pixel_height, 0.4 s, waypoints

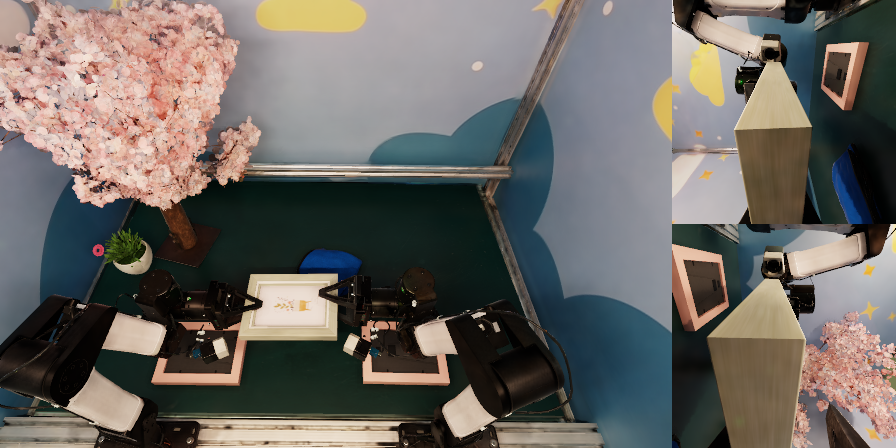R -17 677 357, -100 -3 4, 3 -100 -2, 56. L -164 697 352, 100 1 -1, -1 100 -1, 19. Camera 868, 0 77 64, 100 0 0

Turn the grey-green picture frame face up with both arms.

R349304173496514497528 L256306175500500499481
